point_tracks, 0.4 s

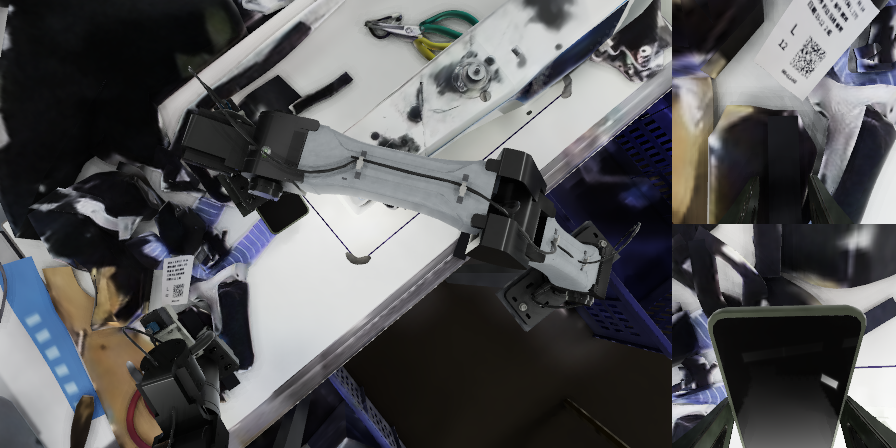R -114 -70 690, -21 1 98, 82 -54 18, 74. L -223 188 714, -26 -32 91, 84 -55 5, 36. Camera 773, 0 -11 -99
0: (268.9, 170.0, 0.572)
1: (238.6, 195.5, 0.681)
2: (289.0, 164.3, 0.698)
10: (198.0, 387.4, 0.605)
11: (214.3, 329.3, 0.715)
12: (185.3, 348.4, 0.713)

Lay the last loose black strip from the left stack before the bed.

0: (312.9, 249.0, 0.586)
1: (297.0, 266.4, 0.703)
2: (324.4, 228.5, 0.708)
10: (201.3, 385.2, 0.616)
11: (218.1, 331.0, 0.729)
12: (189.2, 350.0, 0.725)
